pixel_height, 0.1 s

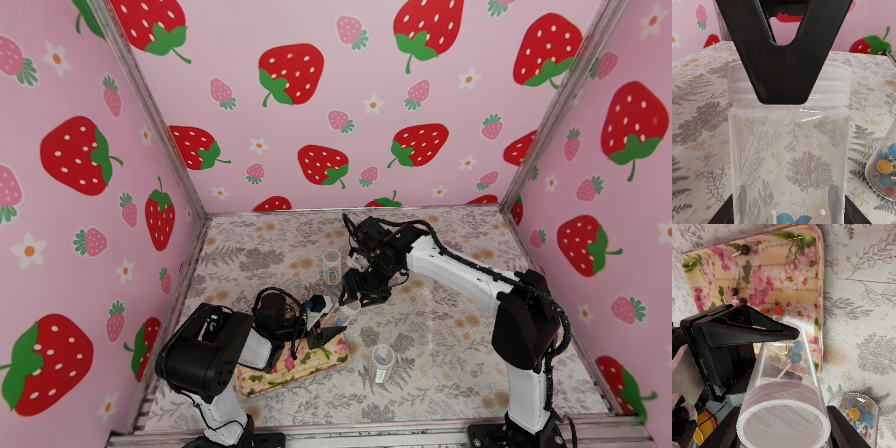R 24 708 384, -50 85 -15, 84 52 17, 56. L -12 773 371, 93 23 30, 31 -1 -95, 54. Camera 866, -2 74 68, 100 2 0

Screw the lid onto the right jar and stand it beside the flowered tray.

R352303156470549491459 L338319093500500500460
